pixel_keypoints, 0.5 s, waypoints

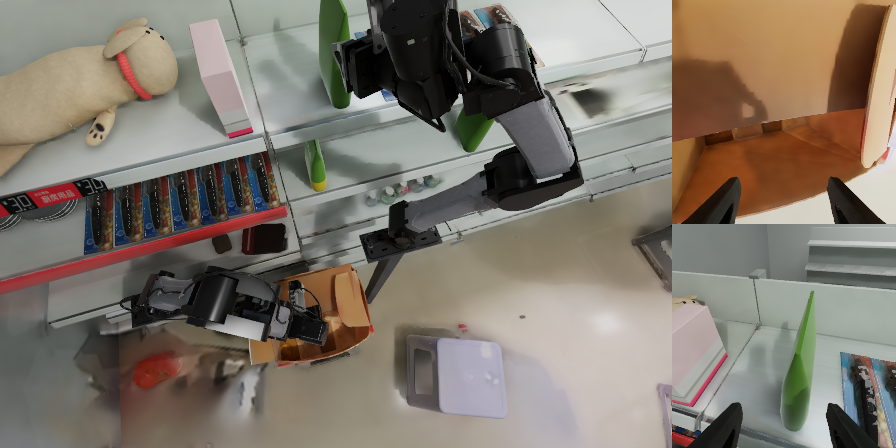R 29 -273 475, -49 -66 58, 86 -47 19, 61. L -83 287 953, 21 20 96, 95 -25 -16, 63. Camera 816, 0 -39 -92

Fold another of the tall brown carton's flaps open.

R565276500496245503538218500 L480645546514630513490641541
